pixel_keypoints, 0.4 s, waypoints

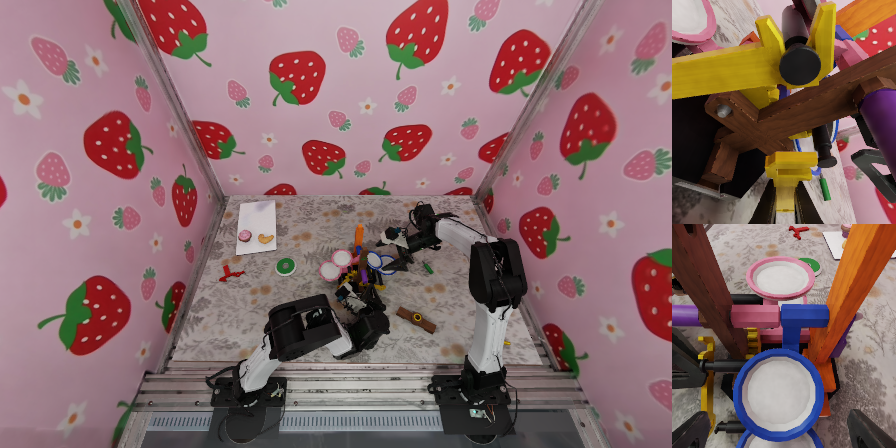R 157 107 912, -84 41 35, -11 -77 63, 91. L 112 212 893, 18 -63 75, 53 -58 -62, 13. Camera 886, -1 -63 -78

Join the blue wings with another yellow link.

R577530509547573502540528509 L530645501536594505532598496
